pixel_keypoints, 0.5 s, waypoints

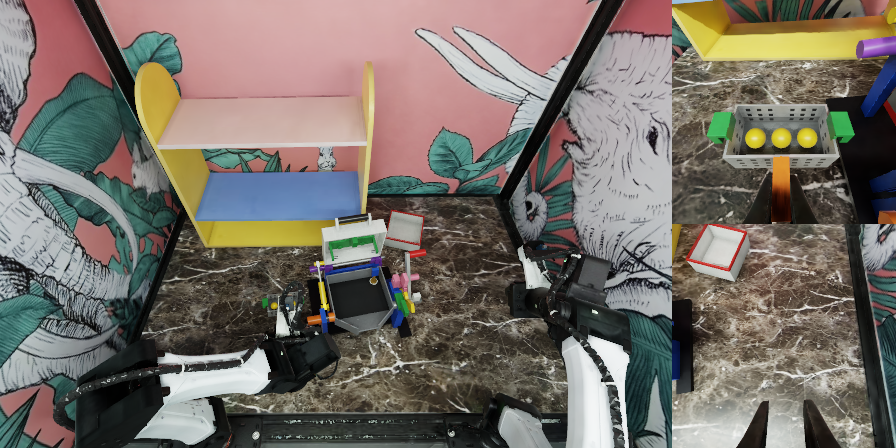R 392 148 729, 1 0 100, 100 -1 -1, 23. L -125 234 816, -22 -35 91, 97 -6 21, 11. Camera 878, 0 -64 -77

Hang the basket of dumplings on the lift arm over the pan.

R713621500666601500689601500 L473682418470623423461625426
